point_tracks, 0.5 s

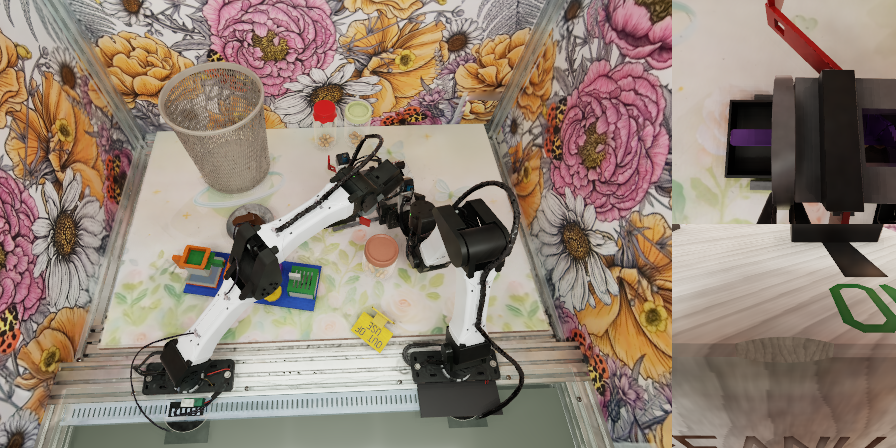R 164 -75 1077, -27 -64 72, 96 -23 16, 85. L 27 -60 983, -17 -8 98, 96 -23 15, 9. Camera 937, 0 -51 -86
0: (411.4, 224.9, 0.991)
1: (376.4, 201.6, 1.068)
2: (411.0, 193.6, 1.085)
10: (356.6, 201.8, 0.865)
11: (351.8, 199.6, 0.985)
12: (340.9, 202.2, 0.981)

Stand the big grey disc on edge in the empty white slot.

0: (411.4, 224.9, 0.991)
1: (378.0, 201.2, 1.069)
2: (409.4, 194.0, 1.085)
10: (351.0, 202.4, 0.862)
11: (345.4, 200.1, 0.981)
12: (338.0, 201.8, 0.979)
